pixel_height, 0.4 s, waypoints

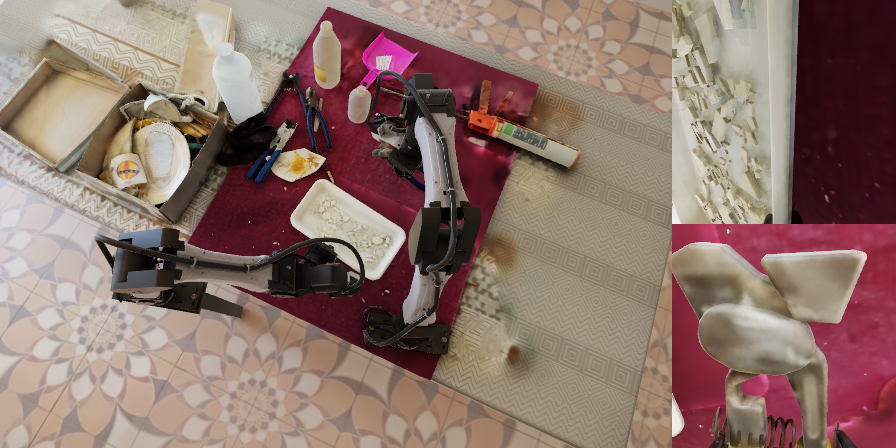R 172 867 402, -1 100 -1, 64 1 77, 48. L -12 961 218, 36 75 55, -43 66 -62, 5. Camera 1015, 0 96 28, 100 0 0

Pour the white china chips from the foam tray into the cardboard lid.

R407166148500500500457 L324242076500496500498
